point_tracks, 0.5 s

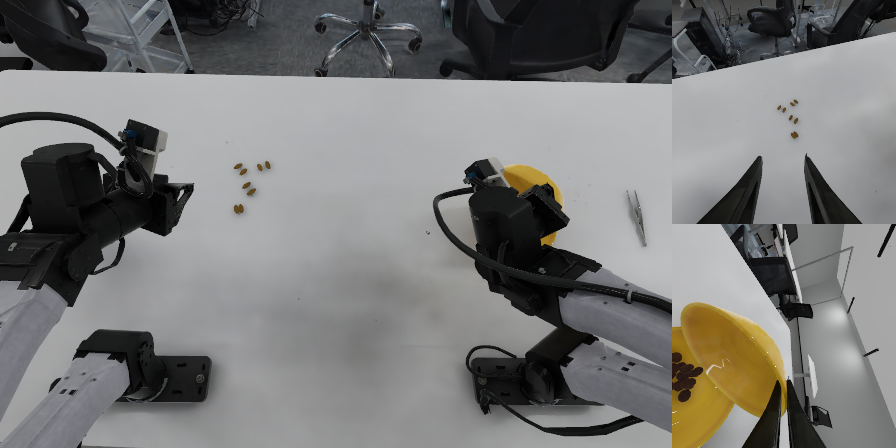R 328 -51 644, 61 -59 53, 34 -41 -85, 4. L -249 -60 632, 29 -40 87, 93 31 -17, 40. Camera 715, -1 -46 -89
0: (515.7, 237.8, 0.580)
1: (538.9, 195.4, 0.654)
2: (550.5, 188.2, 0.634)
10: (116.1, 214.8, 0.528)
11: (192.0, 191.2, 0.627)
12: (158.4, 179.7, 0.637)

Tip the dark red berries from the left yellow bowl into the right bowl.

0: (513.9, 242.8, 0.580)
1: (543.7, 197.9, 0.645)
2: (552.8, 191.9, 0.628)
10: (116.0, 214.9, 0.528)
11: (191.9, 191.3, 0.627)
12: (158.3, 179.7, 0.637)
